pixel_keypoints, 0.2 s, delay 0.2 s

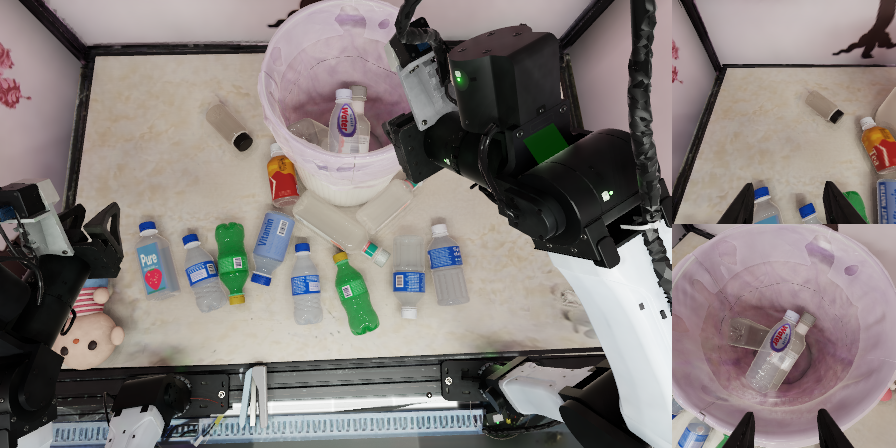R 85 -129 455, -36 -43 83, 86 -50 12, 42. L -332 -15 503, -3 -74 67, 100 -3 1, 45. Camera 759, 1 -22 -98

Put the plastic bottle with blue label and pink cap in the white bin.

R644359494564338502603304488 L220594500287483500236485500
